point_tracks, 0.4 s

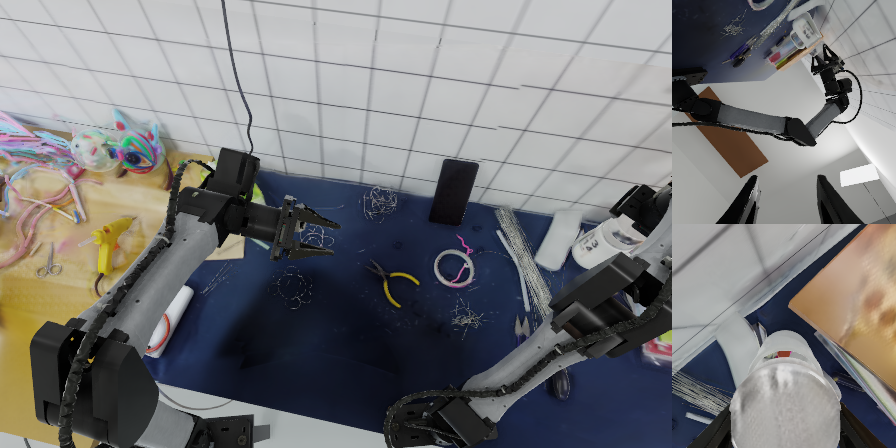R 585 3 739, 25 24 94, 66 66 -34, 68. L -10 24 620, 96 23 14, 25 -95 -16, 42. Camera 819, 0 -46 -89
0: (668.7, 209.0, 0.626)
1: (612.6, 211.2, 0.754)
2: (654.6, 240.9, 0.724)
10: (258.2, 221.7, 0.604)
11: (334.9, 220.7, 0.615)
12: (325.4, 256.4, 0.625)

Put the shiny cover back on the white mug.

0: (663.6, 211.6, 0.638)
1: (610.2, 216.2, 0.764)
2: (646.3, 242.1, 0.738)
10: (258.0, 221.7, 0.604)
11: (334.7, 220.9, 0.615)
12: (325.3, 256.3, 0.625)
